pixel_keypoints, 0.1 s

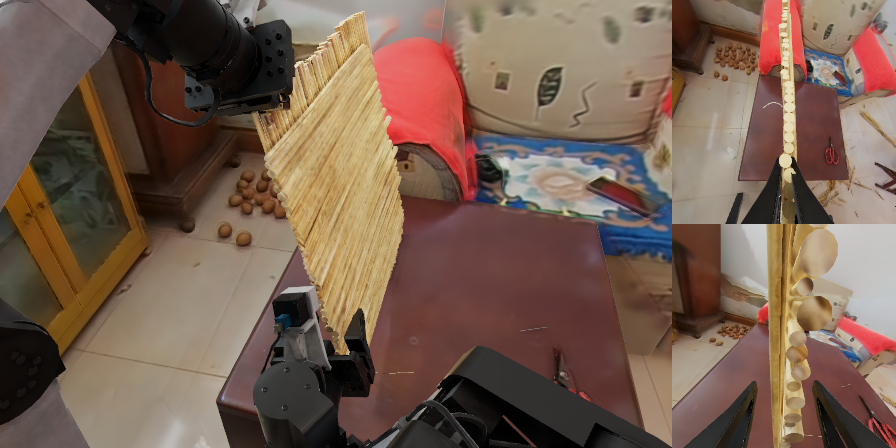R 0 122 587, 22 -58 78, 93 -11 -34, 59. L -61 -130 491, 32 13 94, 95 -8 -32, 9. Camera 631, 0 -77 -63

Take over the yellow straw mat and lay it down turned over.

R473756504467633502529630501 L378236501451316504434320498
